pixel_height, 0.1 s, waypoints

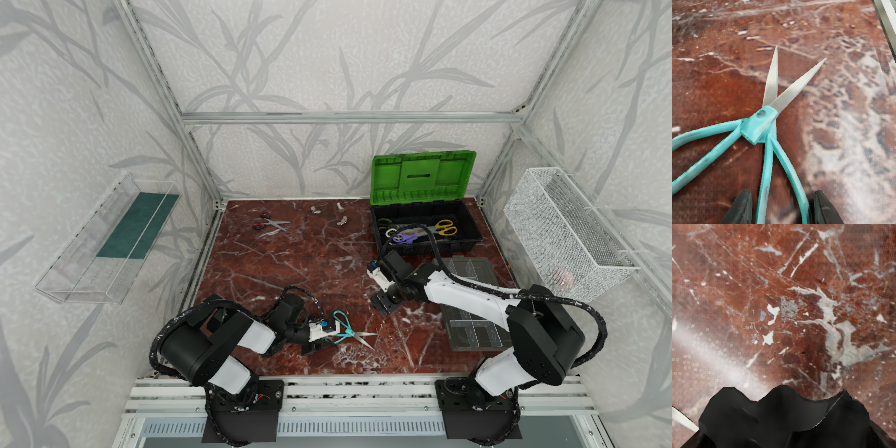R 140 811 359, -21 95 24, 80 2 60, 77. L -23 865 259, 82 57 5, 5 1 -100, 33. Camera 879, -1 77 63, 100 1 0

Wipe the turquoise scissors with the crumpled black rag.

R383288127530513542460 L329342043507510494467
